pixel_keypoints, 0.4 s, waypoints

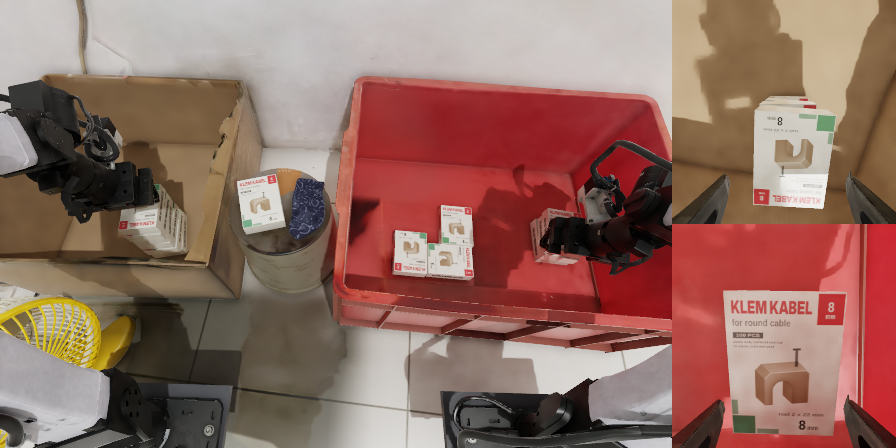R 444 43 694, 4 18 98, 98 17 -7, 84. L -359 -40 629, -3 19 98, 99 -16 6, 83. Camera 730, 0 -43 -90

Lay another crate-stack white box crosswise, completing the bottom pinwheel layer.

R773519501702525502760541499 L250434500327459500262472500
